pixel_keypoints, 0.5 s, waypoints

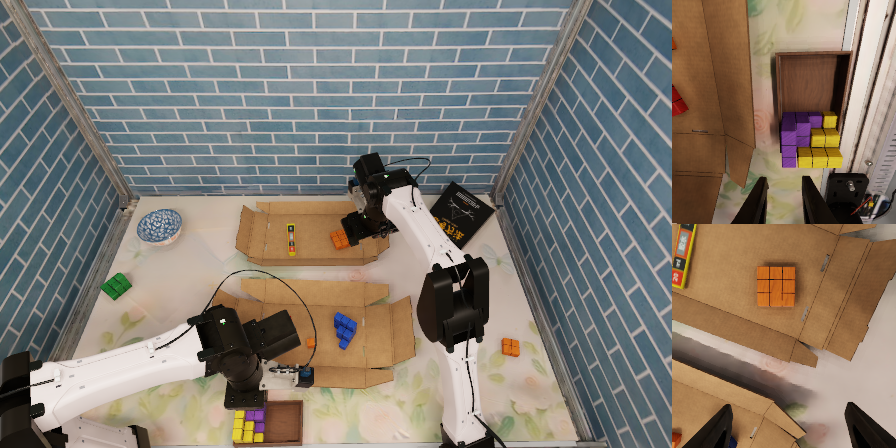R 71 27 949, -13 40 91, 92 -28 26, 77. L -150 314 738, 2 63 78, 2 78 -63, 25. Camera 895, 0 -64 -77

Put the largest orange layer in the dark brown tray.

R516477585488507582525490580 L405715494415765496418732492
